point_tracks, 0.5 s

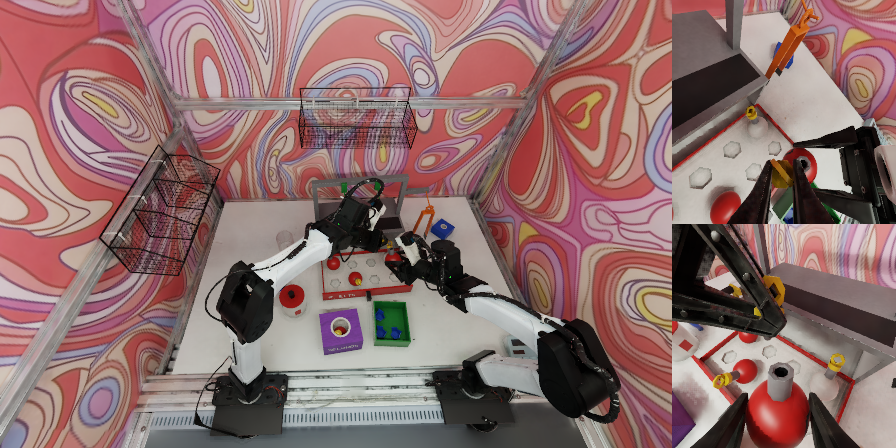R 181 111 859, -63 -18 75, 73 -48 49, 50. L 139 50 840, 70 14 70, 67 21 -71, 18. Camera 891, -1 -64 -77
0: (427.5, 271.4, 0.769)
1: (386.6, 265.5, 0.842)
2: (400.4, 253.5, 0.877)
10: (356.2, 236.1, 0.755)
11: (386.5, 241.9, 0.826)
12: (376.6, 238.7, 0.853)

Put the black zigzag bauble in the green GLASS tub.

0: (427.6, 279.0, 0.742)
1: (388.5, 280.3, 0.827)
2: (402.0, 267.2, 0.859)
10: (329.9, 231.1, 0.718)
11: (361.0, 239.8, 0.796)
12: (351.7, 236.2, 0.820)
